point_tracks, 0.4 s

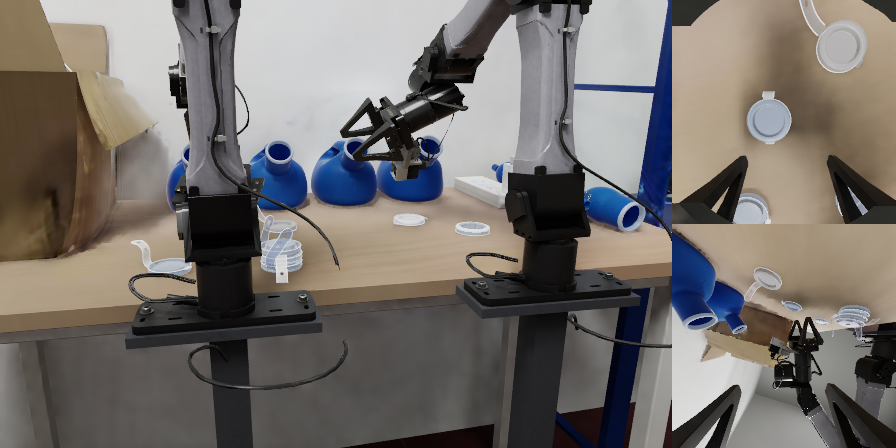R 31 -140 920, -90 43 4, 21 53 -82, 90. L -185 -6 880, 3 80 59, 100 0 -5, 89. Camera 276, 0 -96 -26
0: (416.9, 112.7, 0.914)
1: (346.8, 131.0, 0.965)
2: (362.2, 156.8, 0.875)
10: (212.5, 156.6, 0.809)
11: (257.2, 220.0, 0.878)
12: (192.5, 220.3, 0.883)

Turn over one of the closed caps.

0: (416.9, 112.6, 0.914)
1: (346.8, 130.9, 0.965)
2: (362.2, 156.8, 0.875)
10: (203.7, 158.0, 0.838)
11: (249.1, 217.3, 0.910)
12: (187.0, 216.9, 0.918)
